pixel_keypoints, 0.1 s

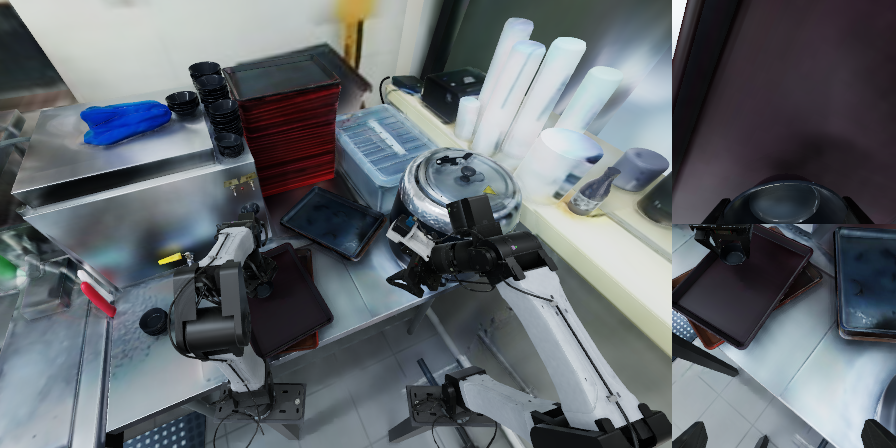R 138 89 630, -63 21 75, 47 -66 58, 86. L -214 181 828, 0 65 76, 53 -64 55, 61. Camera 829, 2 -65 -76

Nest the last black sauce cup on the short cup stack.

R613551500553592497571534503 L399562466419584465400612471
